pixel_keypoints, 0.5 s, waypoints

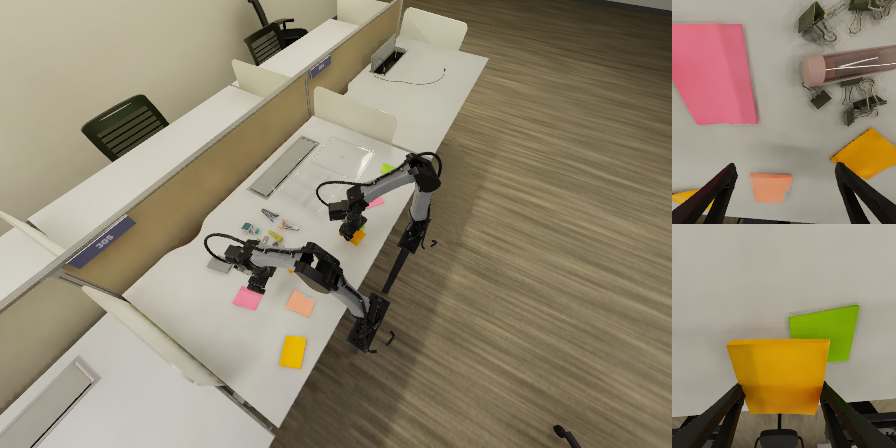R 73 40 1112, 1 54 84, 62 -67 41, 74. L -267 221 991, 0 54 84, 31 -80 51, 92. Camera 1016, 0 -54 -84

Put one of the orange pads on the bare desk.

R510508466504541469514520468 L408583474427578480411624473
